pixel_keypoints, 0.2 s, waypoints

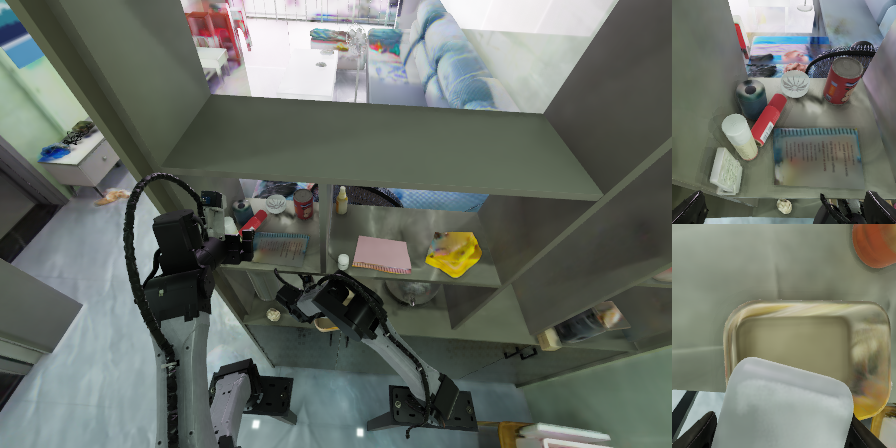R -59 303 1007, 21 19 96, 95 -27 -15, 73. L -238 19 622, 3 -34 94, 100 5 -1, 93. Camera 1127, 3 -62 -79

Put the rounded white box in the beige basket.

R488620506485618502500609515 L371549500
